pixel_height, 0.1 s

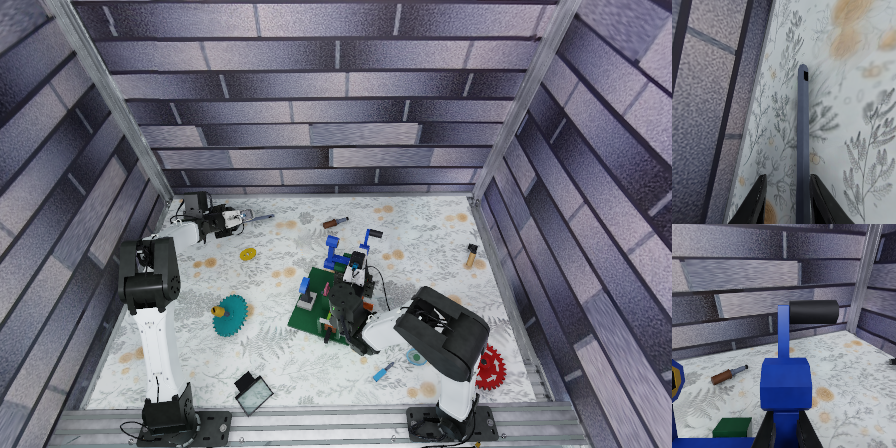R 71 730 472, 31 3 95, 95 1 -31, 14. L -331 839 708, 38 61 69, 23 66 -71, 33. Camera 903, 0 78 63, 100 0 0

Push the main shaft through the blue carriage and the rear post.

R362260173500500500486 L240221050497506499499
